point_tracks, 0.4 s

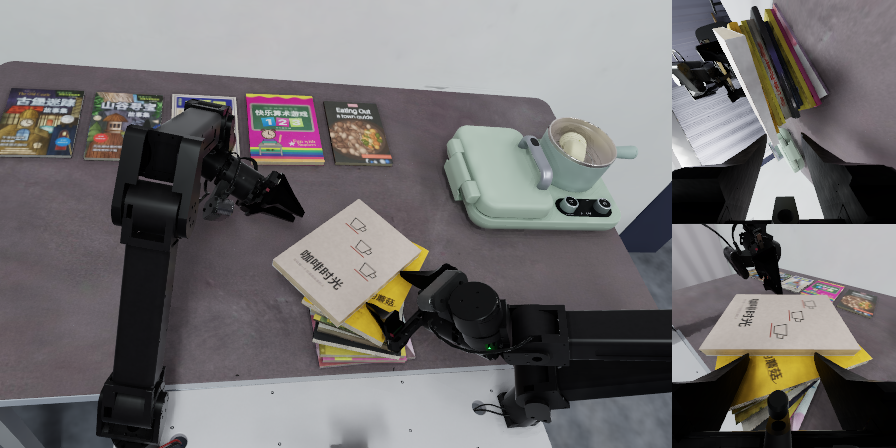R 86 110 862, -71 -28 64, 68 -50 54, 87. L -74 -18 930, 80 52 32, -45 16 88, 45. Camera 839, 18 -61 -77
0: (452.8, 321.4, 0.785)
1: (367.8, 311.3, 0.833)
2: (409.3, 273.7, 0.891)
10: (234.6, 175.8, 0.891)
11: (286.6, 216.6, 0.958)
12: (301.0, 210.0, 0.901)

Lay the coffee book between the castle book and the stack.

0: (453.4, 326.8, 0.787)
1: (368.7, 313.4, 0.835)
2: (411.6, 277.3, 0.893)
10: (225.7, 204.8, 0.879)
11: (285.7, 246.1, 0.919)
12: (297.7, 225.7, 0.870)
